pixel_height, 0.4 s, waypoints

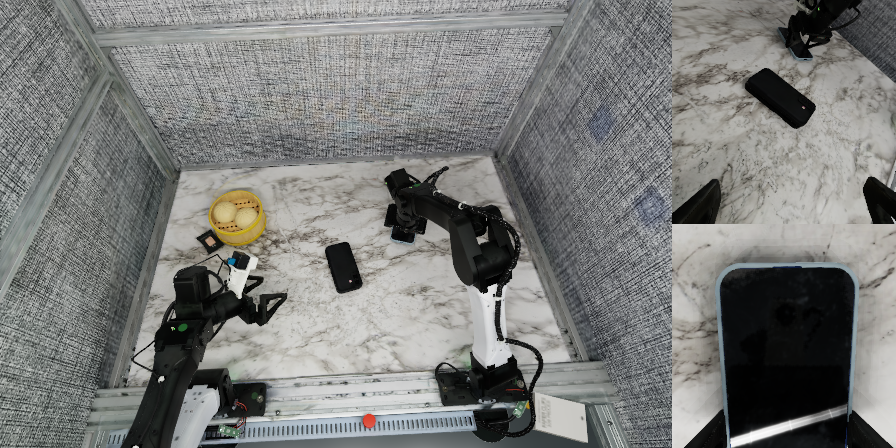R 188 904 586, 11 95 30, 96 -2 -28, 74. L -174 763 324, 71 46 54, 70 -37 -61, 94. Camera 921, -2 83 55, 100 3 0

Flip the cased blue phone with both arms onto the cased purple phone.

R400223079502498541486 L286274163471502476501
